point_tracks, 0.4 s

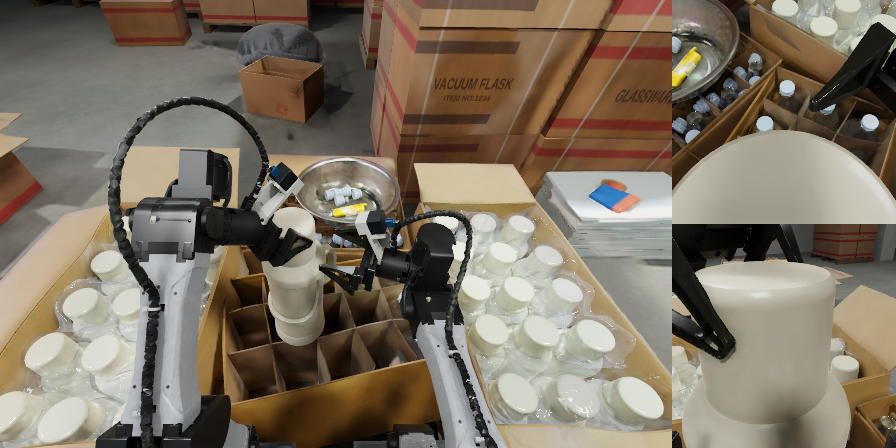R -5 49 573, -95 -22 20, 30 -66 69, 93. L -80 11 553, 62 5 78, 64 55 -54, 85. Camera 1142, 2 -70 -71
0: (395.8, 265.6, 0.550)
1: (323.8, 272.8, 0.534)
2: (341.8, 229.7, 0.612)
10: (235.1, 227.0, 0.459)
11: (309.4, 246.7, 0.524)
12: (277.5, 214.6, 0.581)

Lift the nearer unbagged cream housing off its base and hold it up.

0: (369.0, 261.5, 0.554)
1: (296.7, 268.5, 0.538)
2: (318.0, 226.3, 0.616)
10: (235.5, 225.8, 0.460)
11: (302.7, 238.7, 0.537)
12: (283.4, 219.2, 0.571)
